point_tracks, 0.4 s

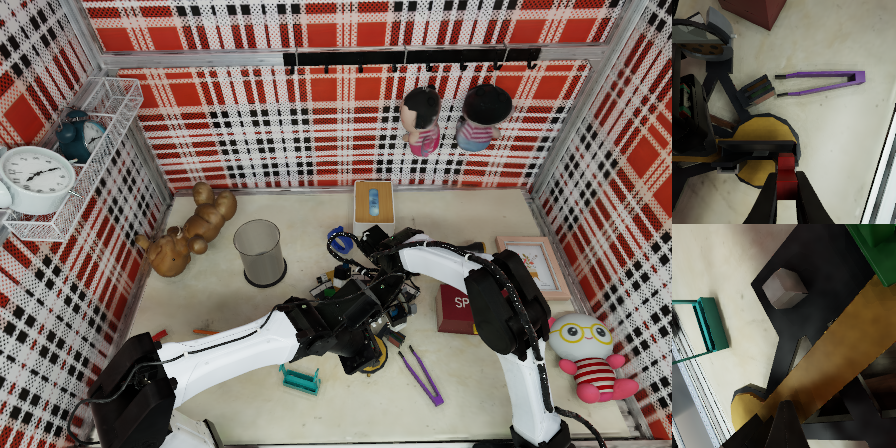R 54 227 901, -45 79 41, 49 -16 86, 0. L 68 251 790, 49 41 77, 36 71 -60, 11. Camera 898, -1 -64 -77
0: (385.7, 285.1, 0.852)
1: (357.5, 324.8, 0.893)
2: (361.3, 321.5, 0.910)
10: (341.8, 337.8, 0.697)
11: (373.3, 356.0, 0.781)
12: (366.9, 342.0, 0.799)

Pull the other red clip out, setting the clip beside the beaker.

0: (386.4, 287.7, 0.860)
1: (360.4, 327.2, 0.904)
2: (364.4, 323.6, 0.921)
10: (345.2, 327.9, 0.672)
11: (377.2, 344.8, 0.758)
12: (373.0, 335.6, 0.770)
